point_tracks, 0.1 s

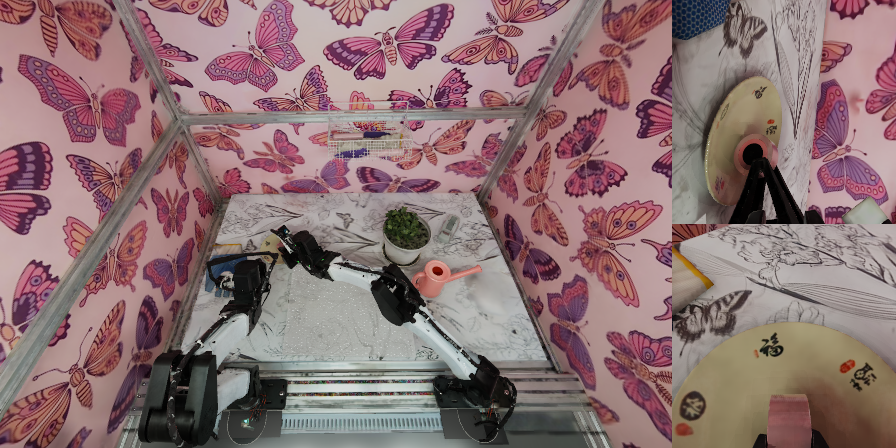R -194 88 1024, -69 -16 71, 63 -61 48, 18. L -250 129 896, -14 -40 91, -9 -91 -41, 17. Camera 895, -1 -63 -78
0: (303.2, 255.6, 0.940)
1: (279.6, 251.2, 1.015)
2: (287.0, 244.6, 1.033)
10: (253.6, 286.3, 0.787)
11: (257.1, 259.1, 0.888)
12: (259.5, 268.9, 0.904)

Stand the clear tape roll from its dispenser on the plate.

0: (303.2, 255.6, 0.940)
1: (276.8, 253.7, 1.009)
2: (289.7, 242.2, 1.040)
10: (253.6, 286.3, 0.787)
11: (257.1, 259.0, 0.888)
12: (259.5, 268.9, 0.904)
